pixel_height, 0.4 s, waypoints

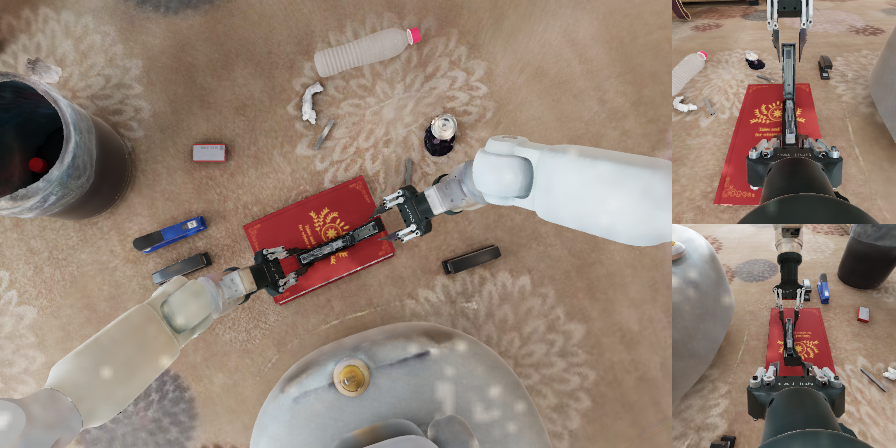R 86 978 64, -58 78 -24, -39 0 92, 43. L -53 1054 7, 65 71 27, 39 0 -92, 31. Camera 1120, 1 100 7, 100 -1 0

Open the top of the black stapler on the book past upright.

R379226149500500500503 L306258066500501500469
